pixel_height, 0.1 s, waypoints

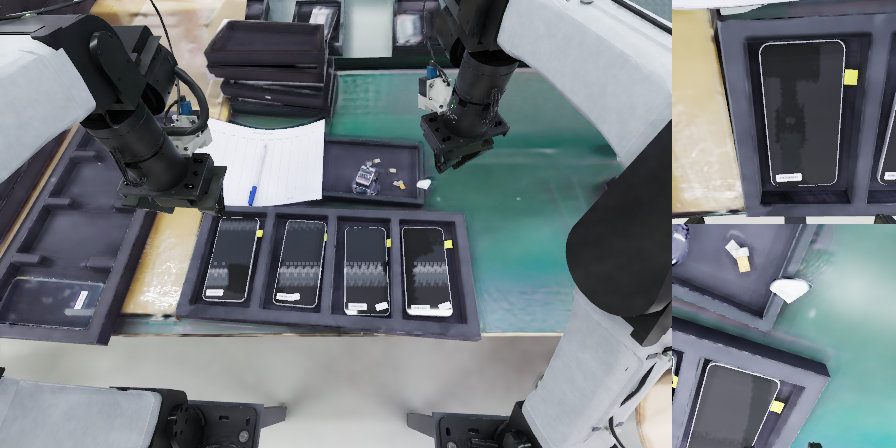R 168 406 330, 2 100 1, 95 -2 31, 24. L -219 396 248, 1 100 3, 100 0 -8, 75. Camera 551, -2 88 48, 100 3 0

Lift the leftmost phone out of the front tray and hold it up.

R419162105493489494499 L214221109491498501499
